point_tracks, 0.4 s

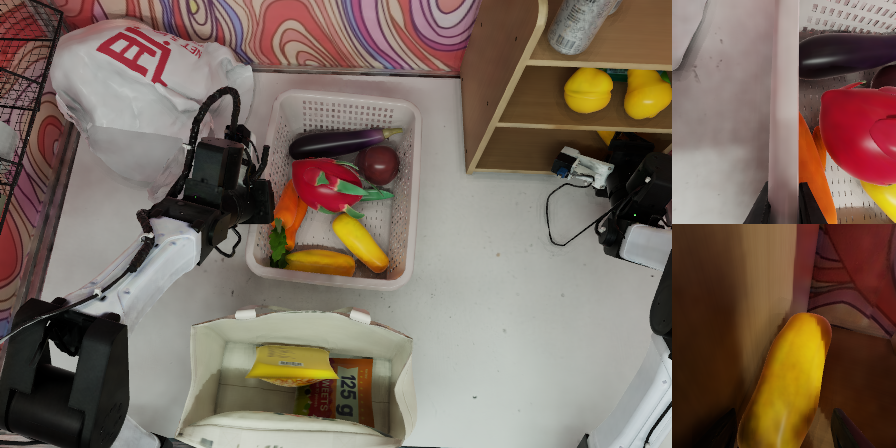R 508 -142 987, 22 -71 67, -2 -69 -72, 57. L -121 -48 903, 29 -19 94, 96 0 -29, 15. Camera 905, 1 -39 -92
0: (626.9, 189.9, 0.906)
1: (610.2, 162.0, 1.014)
2: (625.3, 128.1, 0.959)
10: (228.6, 206.6, 0.791)
11: (272.5, 194.8, 0.898)
12: (253.1, 195.0, 0.908)

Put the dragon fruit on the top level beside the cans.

0: (616.8, 209.6, 0.858)
1: (597.8, 183.0, 0.971)
2: (616.1, 146.7, 0.917)
10: (228.6, 206.5, 0.791)
11: (270.9, 194.8, 0.899)
12: (254.6, 195.0, 0.908)
